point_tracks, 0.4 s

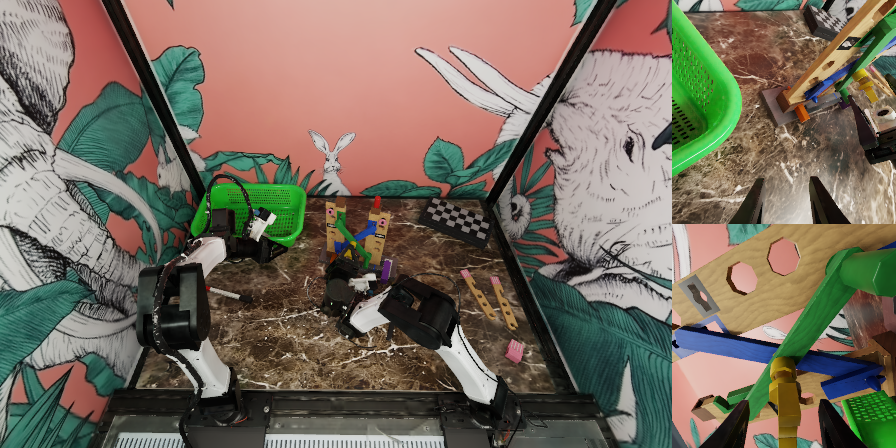R 31 83 896, 24 -77 59, -40 48 78, 50. L -166 72 899, 75 6 65, 63 20 -75, 32. Camera 879, 1 -64 -77
0: (336.9, 287.7, 0.825)
1: (351.4, 246.8, 0.869)
2: (341.5, 256.3, 0.923)
10: (242.4, 247.8, 0.820)
11: (285.1, 250.5, 0.879)
12: (276.6, 246.0, 0.918)

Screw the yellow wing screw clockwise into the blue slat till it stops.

0: (338.4, 289.5, 0.826)
1: (354.5, 249.2, 0.869)
2: (344.5, 258.8, 0.925)
10: (242.3, 247.8, 0.820)
11: (285.1, 250.5, 0.879)
12: (276.5, 245.9, 0.918)
